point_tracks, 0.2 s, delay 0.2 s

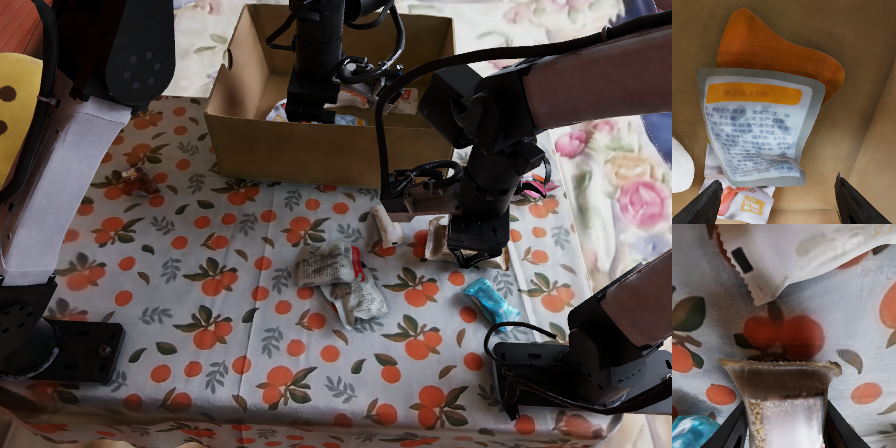R 166 26 650, -1 57 82, 18 -81 56, 49. L -30 -147 730, -6 61 79, -10 78 -62, 77. Camera 557, 0 -58 -81
0: (489.2, 184.4, 0.551)
1: (464.3, 267.0, 0.630)
2: (466.4, 222.5, 0.669)
10: (317.8, 47.6, 0.635)
11: (310.4, 144.9, 0.700)
12: (318.9, 100.3, 0.760)

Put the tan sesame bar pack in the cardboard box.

0: (489.8, 189.1, 0.554)
1: (467.3, 271.3, 0.632)
2: (468.5, 229.6, 0.670)
10: (309.0, -5.4, 0.569)
11: (310.1, 104.9, 0.643)
12: (319.3, 54.0, 0.696)
